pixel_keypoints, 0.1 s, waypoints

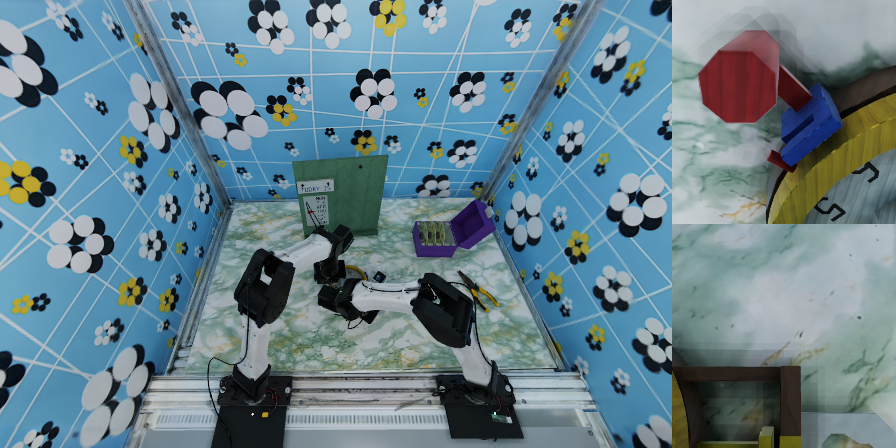R 113 262 908, 40 16 90, 76 49 -42, 15. L -19 202 944, 2 63 78, 100 -8 4, 9. Camera 893, -2 -64 -77

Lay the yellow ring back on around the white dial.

R522623499531615496536621502 L492558506497584504491584506
